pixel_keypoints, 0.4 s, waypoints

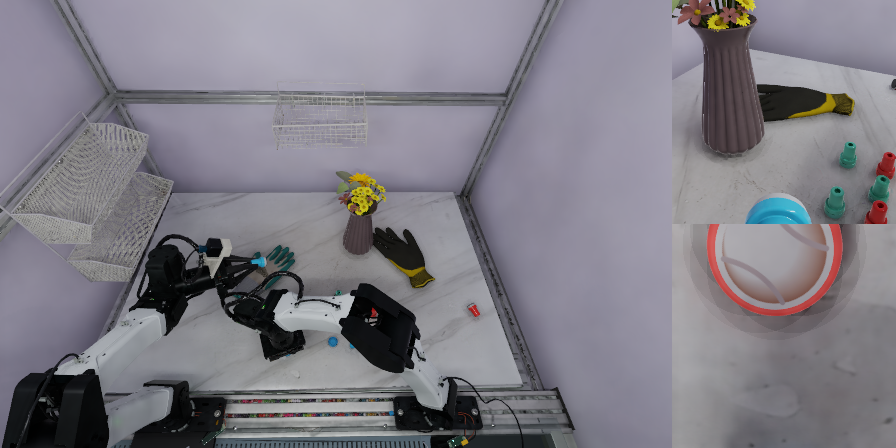R -132 334 827, -2 64 77, 94 -26 24, 39. L -205 98 755, 90 -23 37, 42 70 -57, 17. Camera 866, 1 -64 -77

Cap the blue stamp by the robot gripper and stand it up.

R445662499447689504454685493 L364582500417565506415556494
